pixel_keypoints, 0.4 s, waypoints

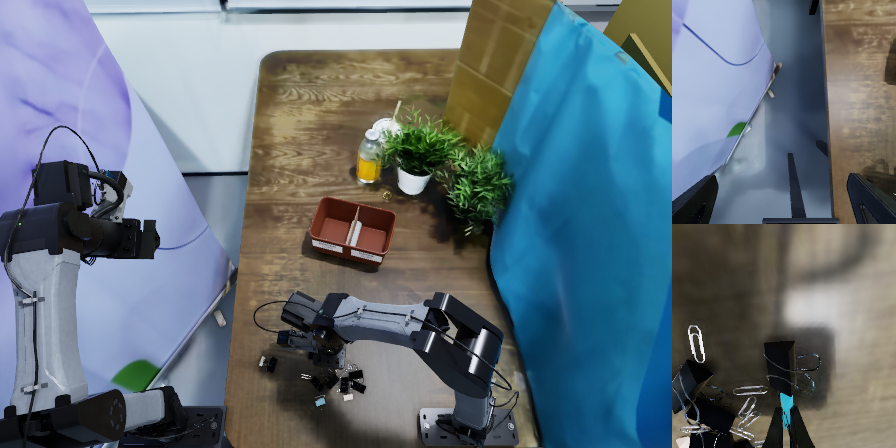R -14 297 933, -3 54 84, 10 -84 54, 7. L -380 32 753, -1 10 99, 100 1 1, 92. Camera 965, 1 -55 -84

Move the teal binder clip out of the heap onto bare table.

R497663468490690477492678472 L259518500328526500265525500
